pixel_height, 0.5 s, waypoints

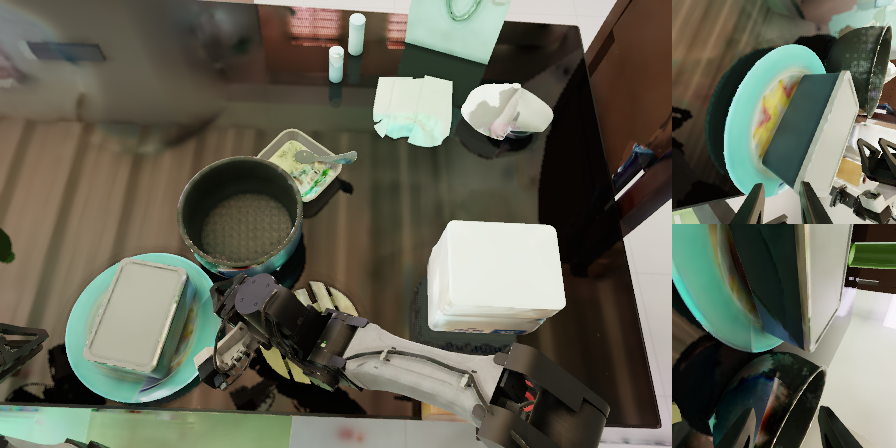R -148 779 255, -67 58 47, -52 -81 26, 46. L -427 790 191, 59 65 48, 57 -76 33, 27. Camera 903, 2 90 44, 100 -2 0

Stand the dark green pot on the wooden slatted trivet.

R271266146476495472500 L069295146502523514501
